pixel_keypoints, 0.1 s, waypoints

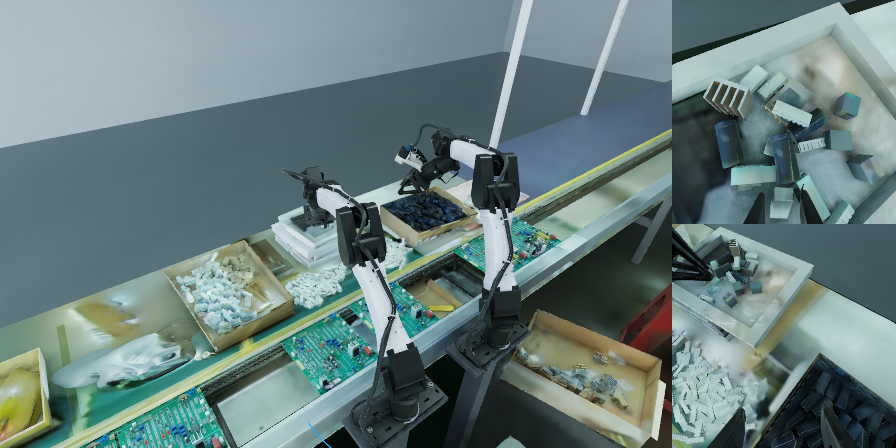R 221 -120 1303, -71 41 57, 32 -53 78, 49. L -44 -10 1293, 4 29 96, 98 -20 2, 22. Camera 824, 0 -83 -56

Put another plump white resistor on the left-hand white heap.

R597419499563454497568438503 L484477498491495498482497498
